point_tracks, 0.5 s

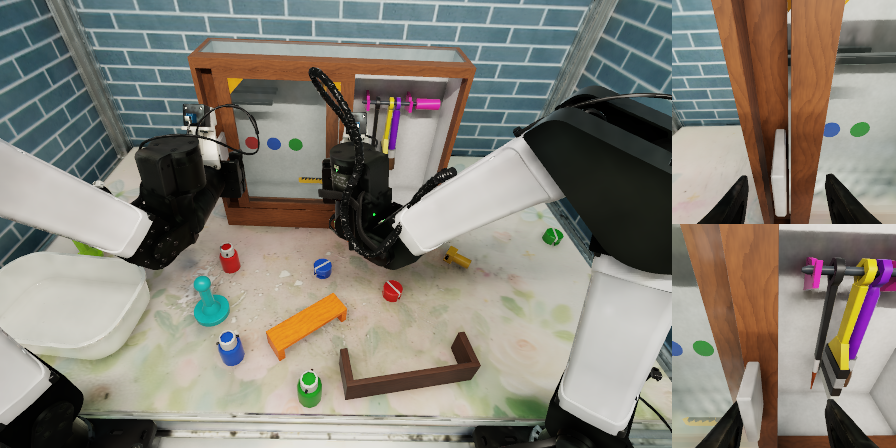R 30 -111 615, 2 -60 80, 100 1 -1, 57. L -202 -122 610, 1 -60 80, 100 3 1, 58. Camera 522, 3 -74 -68
0: (354.7, 197.7, 0.519)
1: (331.3, 161.8, 0.616)
2: (374.3, 162.0, 0.614)
10: (200.3, 190.6, 0.514)
11: (244.3, 155.8, 0.610)
12: (200.2, 154.3, 0.609)

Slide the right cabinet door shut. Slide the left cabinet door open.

0: (409.5, 197.3, 0.512)
1: (381.1, 159.0, 0.606)
2: (414.8, 159.9, 0.607)
10: (242.1, 192.5, 0.512)
11: (275.2, 157.7, 0.610)
12: (237.5, 156.6, 0.608)
